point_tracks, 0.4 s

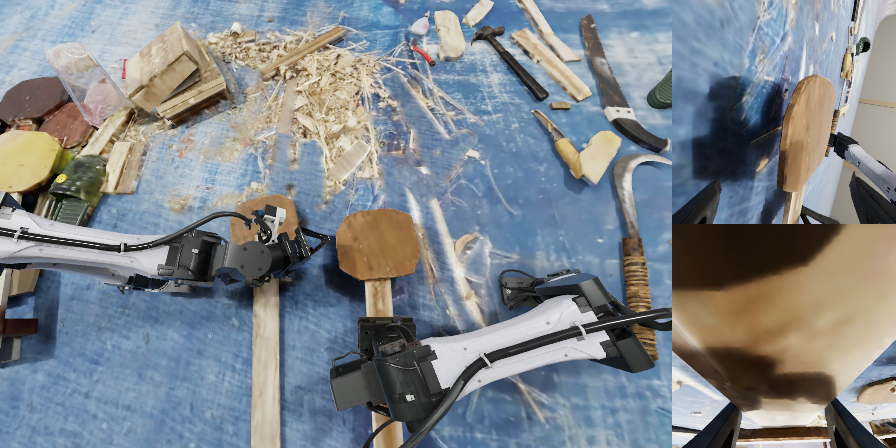R 94 205 565, 0 -4 100, -100 1 0, 58. L -49 55 589, 78 -14 61, 49 -46 -74, 91. Camera 712, -3 -33 -94
0: (392.4, 350.2, 0.445)
1: (399.0, 320.7, 0.565)
2: (362.2, 321.2, 0.565)
10: (262.2, 261.3, 0.516)
11: (325.6, 238.4, 0.548)
12: (303.8, 258.2, 0.630)

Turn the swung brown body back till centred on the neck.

0: (372.0, 330.4, 0.483)
1: (371.2, 306.1, 0.604)
2: (355.2, 308.9, 0.603)
10: (272.5, 241.7, 0.469)
11: (336.2, 236.1, 0.540)
12: (298.1, 260.1, 0.589)
